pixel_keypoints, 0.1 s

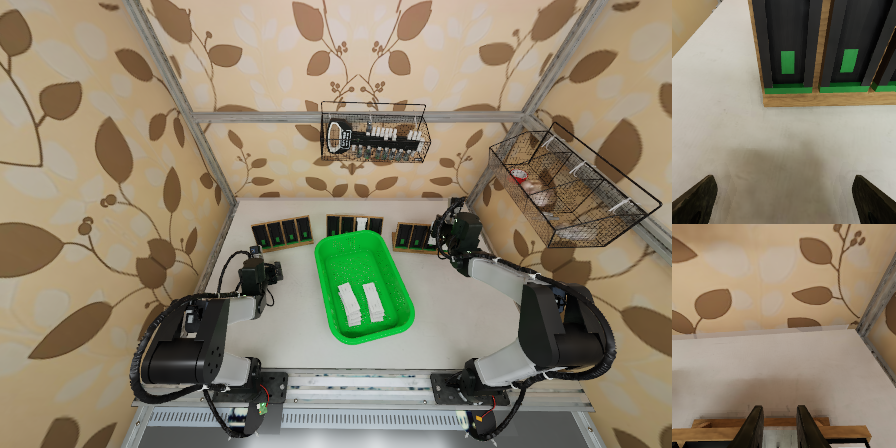R 381 -22 811, 11 -51 85, 99 8 -8, 24. L -270 159 840, -18 -26 95, 98 -16 14, 94. Camera 792, -1 -63 -77

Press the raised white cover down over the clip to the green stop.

R612524534598494528606496529 L424588500
